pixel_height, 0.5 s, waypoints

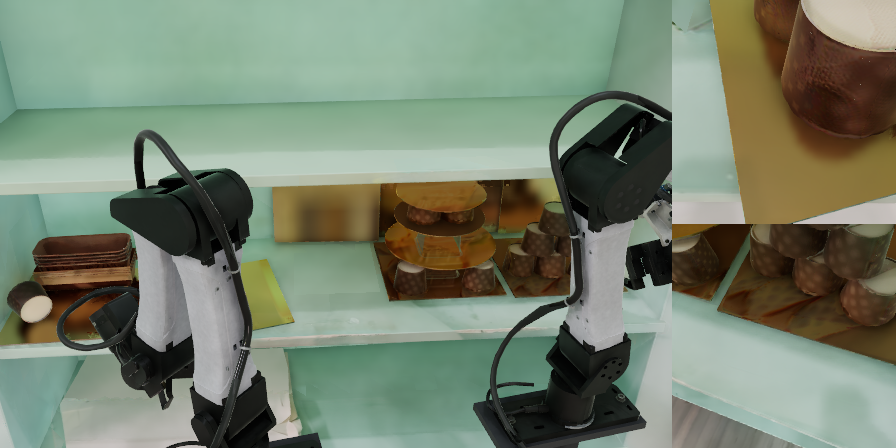R 473 539 852, -33 62 72, 91 1 41, 91. L -268 676 811, -5 54 84, 100 -1 6, 0. Camera 680, 0 48 88, 100 0 0

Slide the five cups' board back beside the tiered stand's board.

R633267141500500500501 L169345004500499501501
